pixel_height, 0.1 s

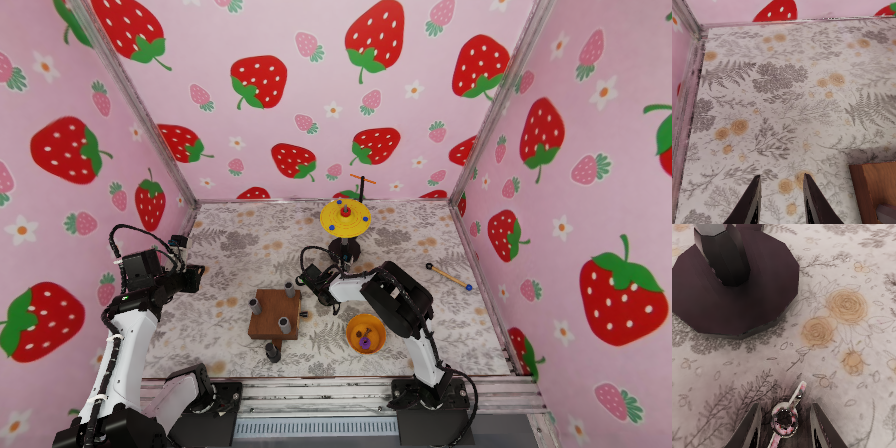R 23 881 474, 29 70 65, 92 0 -40, 37. L -407 694 410, 6 66 74, 100 0 -8, 31. Camera 898, -1 77 64, 100 1 0

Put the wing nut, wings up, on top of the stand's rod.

R344280017500500500493 L196270204500500500501
